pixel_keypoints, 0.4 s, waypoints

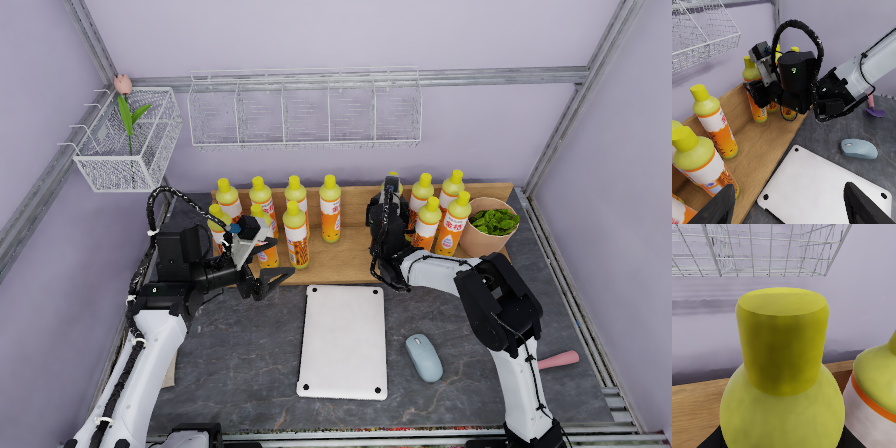R 139 -71 978, 19 -69 70, 98 13 -14, 45. L -106 62 733, 83 -19 52, 50 66 -56, 76. Camera 898, 0 -64 -77

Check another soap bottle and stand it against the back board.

R550513512538460511570466509 L382573500457578498433521502
